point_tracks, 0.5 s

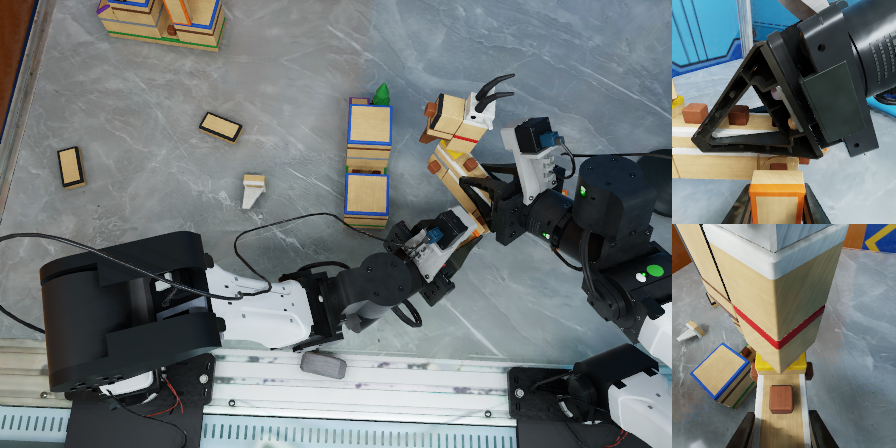R 184 -60 705, -58 -48 66, 80 -48 36, 32. L 165 11 701, 80 -47 37, 58 77 -27, 31. Camera 792, 1 -32 -95
0: (556.6, 221.6, 0.626)
1: (463.8, 186.7, 0.696)
2: (492.0, 168.9, 0.714)
10: (393.1, 279.9, 0.657)
11: (477.0, 247.8, 0.694)
12: (451.4, 217.1, 0.708)

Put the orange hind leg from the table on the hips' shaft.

0: (556.7, 221.7, 0.626)
1: (472.6, 181.3, 0.702)
2: (483.5, 174.4, 0.709)
10: (397.9, 277.3, 0.660)
11: (473.3, 236.1, 0.701)
12: (463.4, 224.2, 0.707)
